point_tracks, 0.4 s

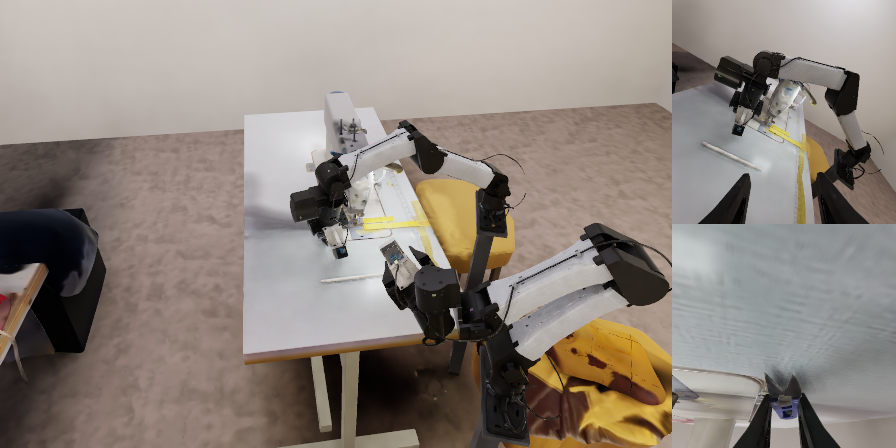R -35 27 1389, -13 47 88, -92 26 -28, 23. L 130 70 1002, -24 -56 79, 84 -54 -12, 54. Camera 885, 0 -79 -61
0: (328.6, 212.7, 1.284)
1: (330.6, 231.6, 1.395)
2: (316.3, 235.7, 1.383)
10: (423.7, 299.3, 0.906)
11: (416.4, 249.3, 0.997)
12: (385.2, 268.6, 1.006)

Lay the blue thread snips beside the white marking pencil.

0: (338.8, 203.4, 1.232)
1: (338.3, 232.2, 1.328)
2: (331.3, 233.8, 1.323)
10: (423.6, 299.4, 0.906)
11: (416.6, 249.2, 0.997)
12: (385.2, 268.6, 1.006)
